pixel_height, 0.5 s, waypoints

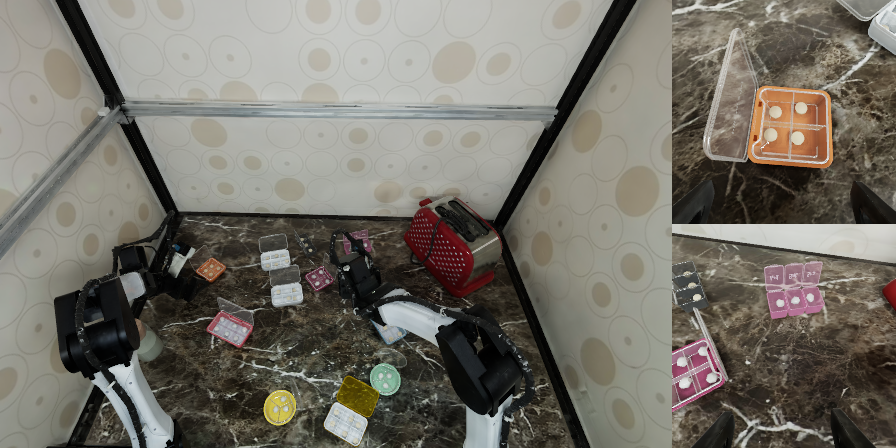R 69 799 530, -2 64 77, 99 -6 8, 65. L -411 860 559, 39 69 61, 86 -3 -51, 90. Camera 900, 1 74 67, 100 -1 0

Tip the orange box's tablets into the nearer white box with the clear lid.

R330281087490496501484 L194279038499503496499
